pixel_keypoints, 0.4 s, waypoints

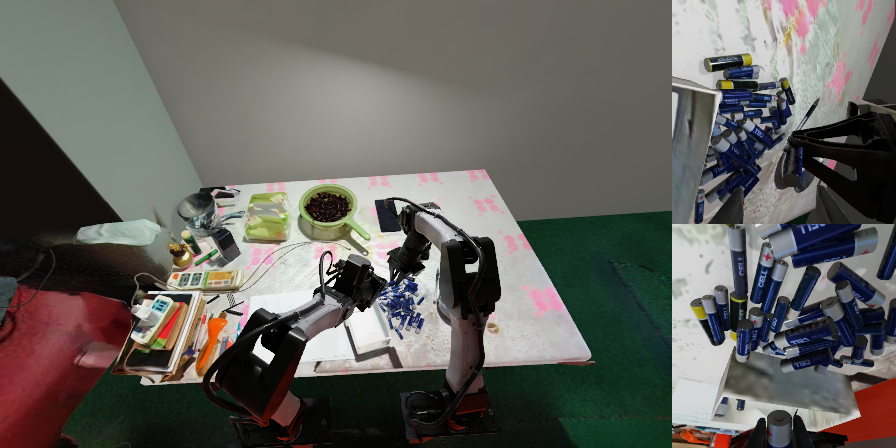R 178 172 905, -26 81 53, 65 55 -52, 14. L 124 181 861, 59 4 81, 48 -82 -31, 40. Camera 904, -3 -65 -76

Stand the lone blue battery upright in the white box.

R571542496551584487556591495 L521602500547583500539602498
